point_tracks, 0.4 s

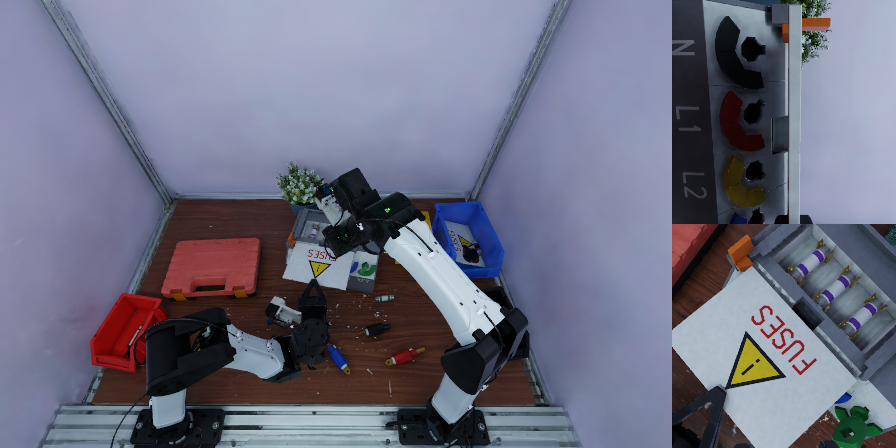R 3 34 736, -32 19 93, 81 -45 37, 31. L -58 157 827, -3 -74 67, -1 -67 -74, 4. Camera 877, -1 -64 -77
0: (357.0, 230.0, 0.624)
1: (328.1, 244.0, 0.726)
2: (346.1, 233.7, 0.745)
10: (312.7, 328.7, 0.747)
11: (313.4, 281.8, 0.819)
12: (314.0, 286.7, 0.836)

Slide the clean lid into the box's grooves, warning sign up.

0: (357.0, 229.9, 0.624)
1: (327.9, 244.1, 0.726)
2: (346.2, 233.6, 0.745)
10: (311.5, 327.6, 0.748)
11: (311.1, 281.2, 0.820)
12: (311.6, 285.3, 0.835)
